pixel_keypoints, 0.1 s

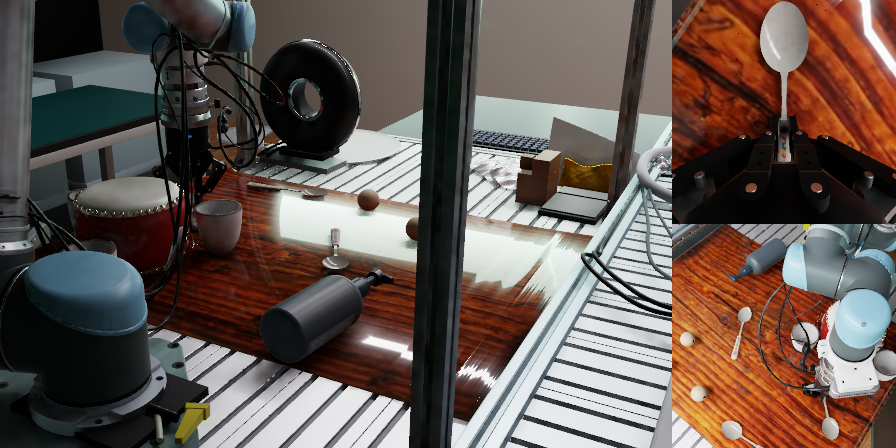R -260 -27 1414, 0 93 36, 96 -10 27, 12. Camera 507, 0 -93 -37

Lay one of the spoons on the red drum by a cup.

R350345486350444487360442487
